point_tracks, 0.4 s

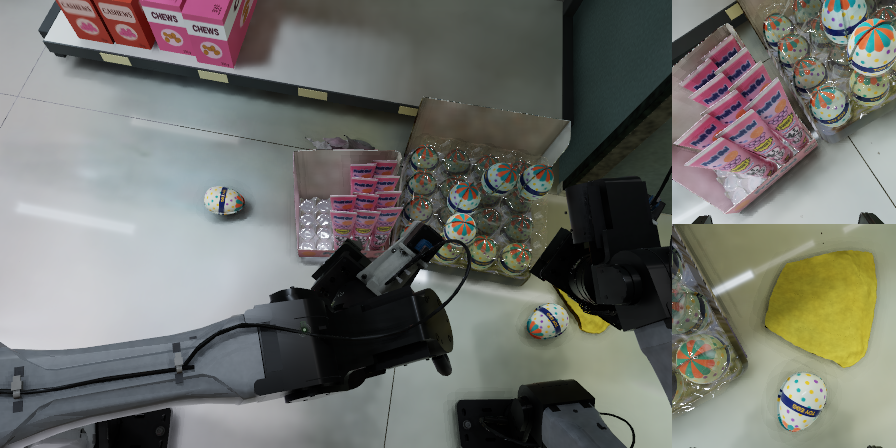R 327 70 641, 31 8 95, 78 55 -30, 74. L 50 52 600, 26 -40 88, 76 65 7, 66. Camera 785, 3 -39 -92
0: (600.7, 279.2, 0.527)
1: (549.5, 256.6, 0.655)
2: (614.9, 297.5, 0.627)
10: (354.4, 320.1, 0.495)
11: (401.7, 287.3, 0.603)
12: (349.8, 243.0, 0.597)

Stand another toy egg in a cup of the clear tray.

0: (527.2, 306.6, 0.578)
1: (521.6, 275.8, 0.698)
2: (568.2, 329.8, 0.660)
10: (207.9, 329.4, 0.449)
11: (293.2, 341.2, 0.549)
12: (256.9, 277.8, 0.569)
